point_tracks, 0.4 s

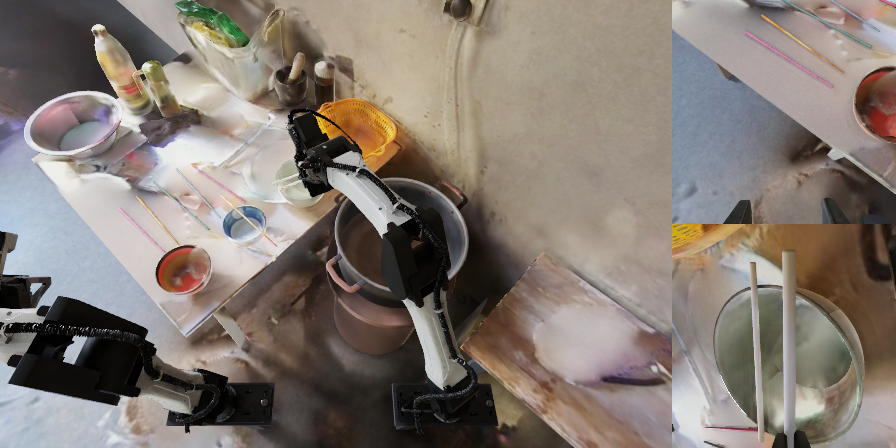R -59 -116 932, -17 1 99, 39 92 6, 4. L -523 100 659, 4 -23 97, 100 9 -2, 34. Camera 877, 2 -52 -86
0: (317.7, 169.1, 0.813)
1: (309.8, 171.9, 0.931)
2: (313.6, 180.9, 0.932)
10: (-34.4, 313.5, 0.542)
11: (49.1, 283.3, 0.659)
12: (18.3, 280.5, 0.660)

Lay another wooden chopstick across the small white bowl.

0: (308.5, 163.3, 0.825)
1: (300.6, 162.2, 0.940)
2: (303.4, 169.9, 0.943)
10: (-34.2, 313.4, 0.543)
11: (49.3, 283.2, 0.659)
12: (18.4, 280.5, 0.660)
